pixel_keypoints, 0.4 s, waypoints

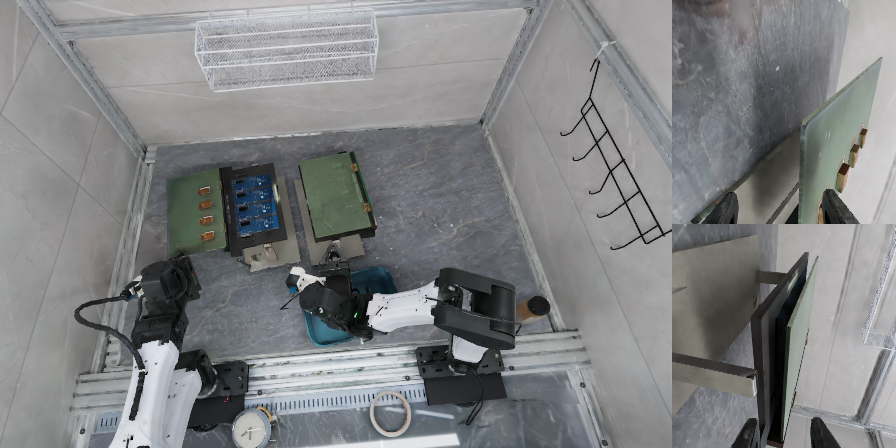R -6 67 910, -7 -74 67, -12 -66 -74, 27. L -365 96 907, -18 -43 89, -14 -88 -45, 48. Camera 973, -1 -47 -88

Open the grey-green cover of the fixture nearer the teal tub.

R500602498499545497497526488 L341602500346539498356578502
